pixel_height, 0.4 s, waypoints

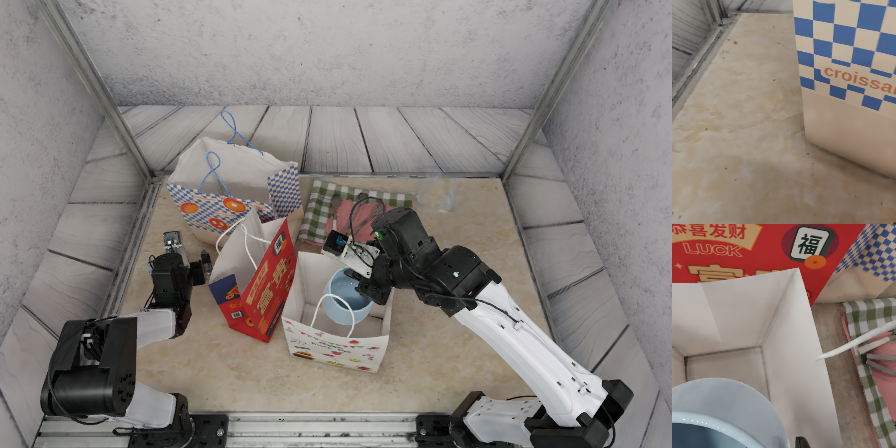R 38 647 341, -55 74 39, 37 -20 91, 12. L -375 861 488, -24 45 86, 97 9 23, 92. Camera 959, 1 82 57, 100 -1 0

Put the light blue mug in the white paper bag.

R340301155493523478488 L184257099
